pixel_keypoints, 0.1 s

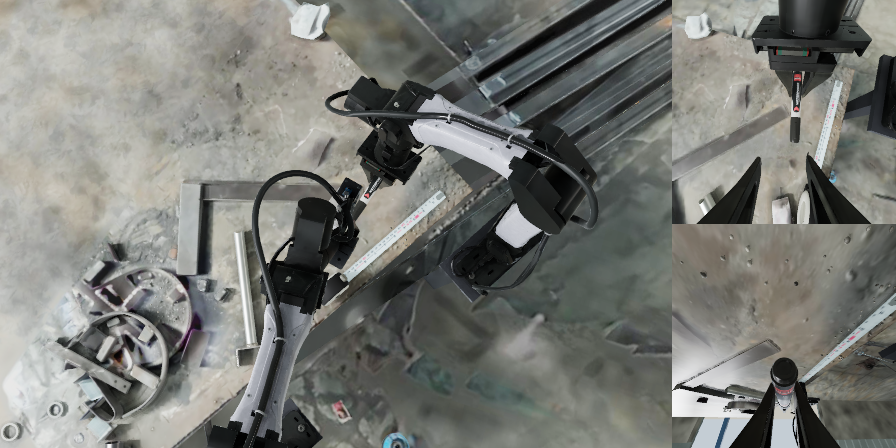R 76 -81 1166, -18 45 88, 84 53 -10, 17. L 4 -9 1091, 30 -41 86, 87 49 -7, 44. Camera 1210, 0 -17 -99

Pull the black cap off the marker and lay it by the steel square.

R558382497536431496545439498 L485536514526506509493475511
